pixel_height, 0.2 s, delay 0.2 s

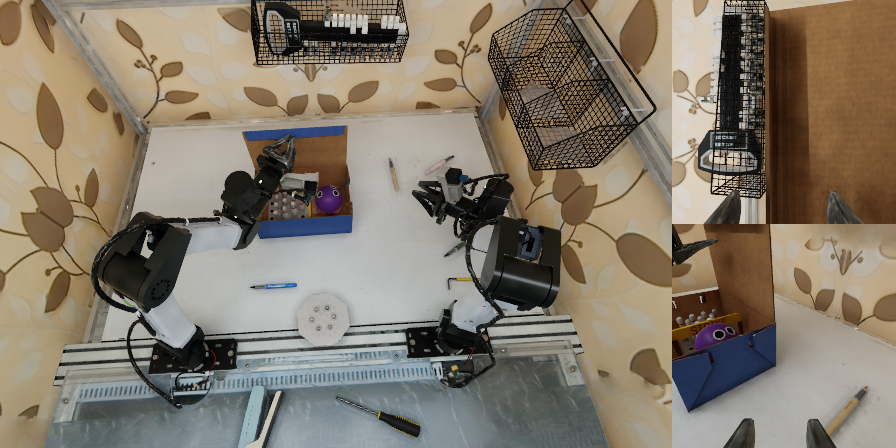R 207 743 503, -81 10 57, 58 0 82, 30. L -114 644 565, 47 -16 87, -5 98 20, 51. Camera 889, -1 88 48, 100 1 0

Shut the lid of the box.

R420189146500500500501 L285138244452492494512
